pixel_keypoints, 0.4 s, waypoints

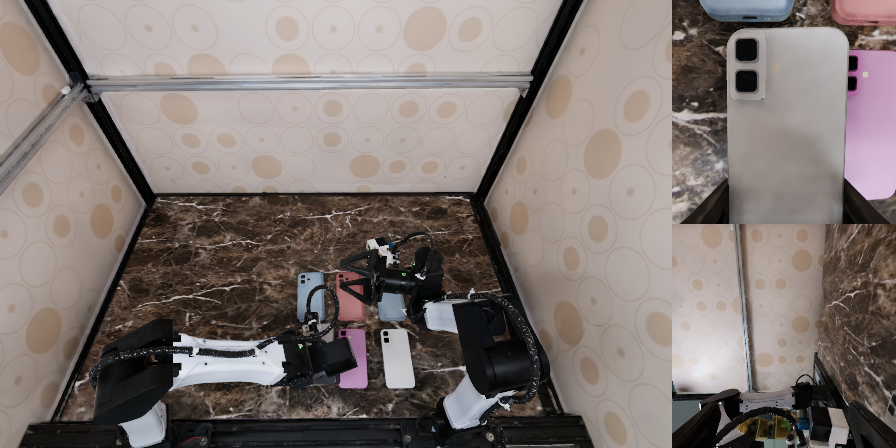R 23 117 814, -99 -11 10, 1 66 75, 94. L -44 333 830, 10 33 94, 100 -6 -8, 71. Camera 900, 1 -64 -77

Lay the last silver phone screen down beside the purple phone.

R562585500510554497509596503 L467726534485718537455719525
